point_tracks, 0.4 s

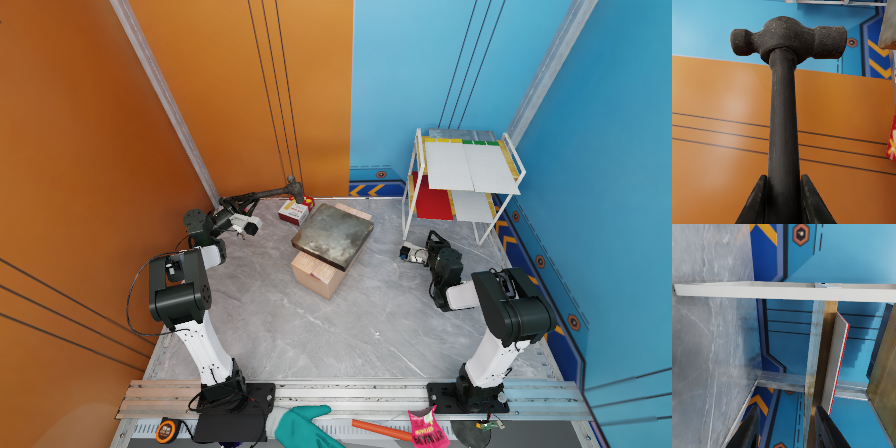R 321 45 926, 7 -66 74, -3 -75 -66, 36. L -255 -82 860, 72 -63 31, 18 59 78, 21. Camera 879, -1 -63 -77
0: (439.0, 265.1, 0.837)
1: (430.0, 243.2, 0.945)
2: (433.3, 231.3, 0.908)
10: (221.8, 221.7, 0.823)
11: (257.0, 202.0, 0.876)
12: (251.6, 193.2, 0.844)

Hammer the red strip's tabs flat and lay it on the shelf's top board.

0: (441.0, 258.8, 0.836)
1: (433.8, 233.9, 0.935)
2: (438.0, 223.2, 0.893)
10: (221.8, 221.7, 0.823)
11: (255.6, 199.8, 0.868)
12: (252.9, 195.5, 0.852)
